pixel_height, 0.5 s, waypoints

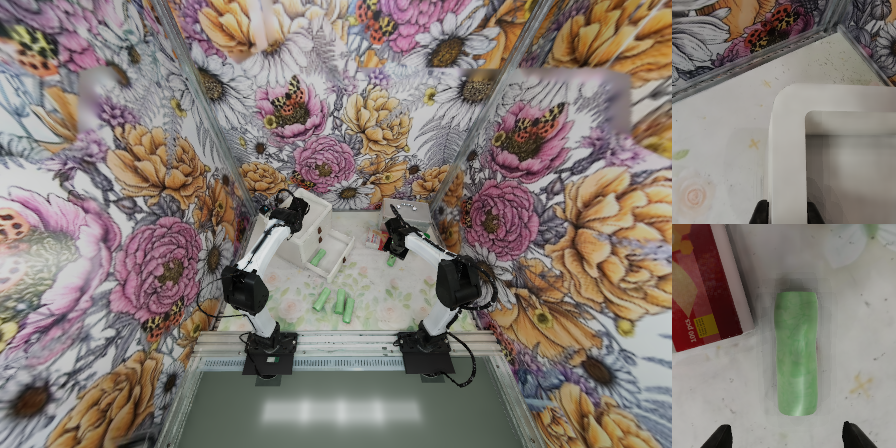R 293 801 500, 14 94 30, 84 4 -54, 61. L -254 640 514, -59 68 44, 50 -11 86, 17. Camera 901, 1 76 65, 100 -1 0

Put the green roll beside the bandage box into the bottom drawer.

R394253088497498495501 L277229261500500500486
